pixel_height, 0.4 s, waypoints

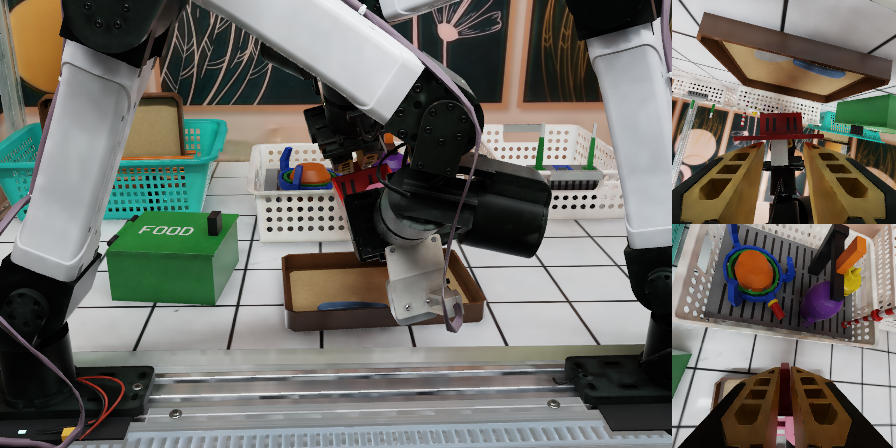R 24 266 884, 8 81 58, 96 -22 17, 9. L 58 280 687, -6 51 86, -97 19 -17, 35. Camera 403, 0 37 93, 100 0 0

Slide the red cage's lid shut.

R354163137500500500491 L394225128500500497499
